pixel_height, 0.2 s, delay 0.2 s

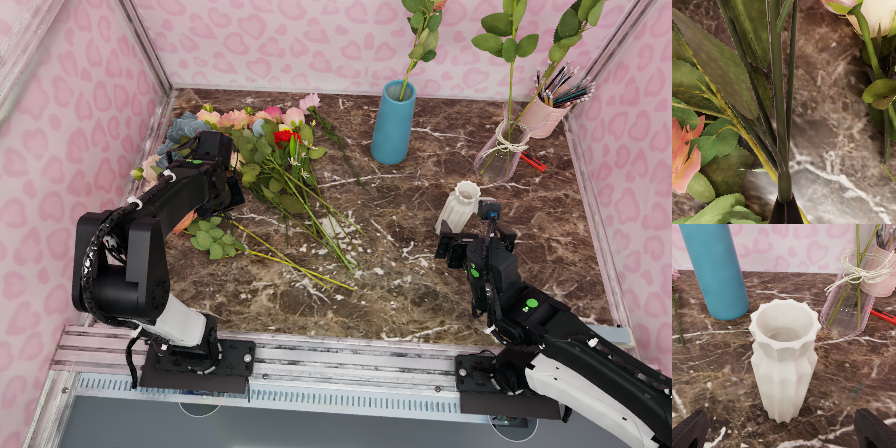R 260 714 361, 4 39 92, 100 -2 -4, 92. L -261 802 462, -15 94 32, 92 2 38, 0. Camera 871, 0 89 46, 100 0 0

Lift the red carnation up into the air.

R468226157500500500499 L223204072500501499500
